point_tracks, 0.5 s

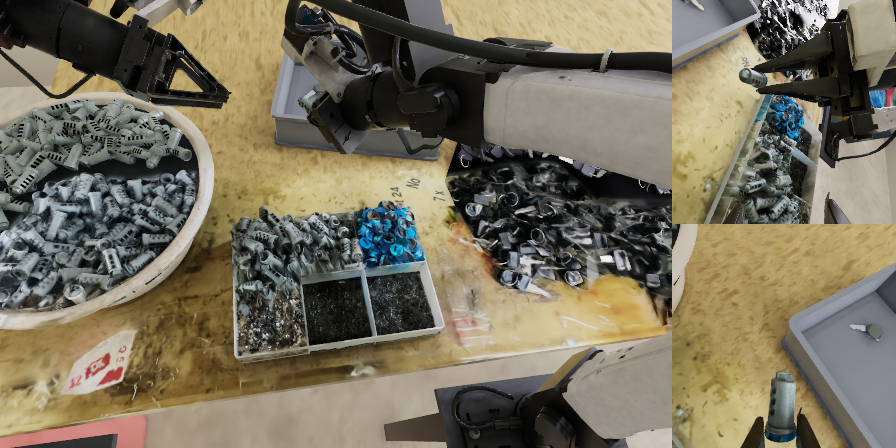R -23 -147 500, -56 -15 81, 61 -73 29, 16. L -140 -147 433, 86 30 41, 38 15 -91, 41. Camera 523, 6 -49 -87
0: (378.2, 103.2, 0.402)
1: (310.3, 122.0, 0.495)
2: (327.2, 104.4, 0.505)
10: (96.2, 44.3, 0.384)
11: (215.9, 91.3, 0.405)
12: (211.5, 99.9, 0.460)

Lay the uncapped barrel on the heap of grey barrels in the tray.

0: (381.4, 141.5, 0.360)
1: (296.9, 144.9, 0.440)
2: (304.5, 130.6, 0.444)
10: (142.9, 57.1, 0.382)
11: (255.8, 113.3, 0.397)
12: (249.6, 118.7, 0.454)
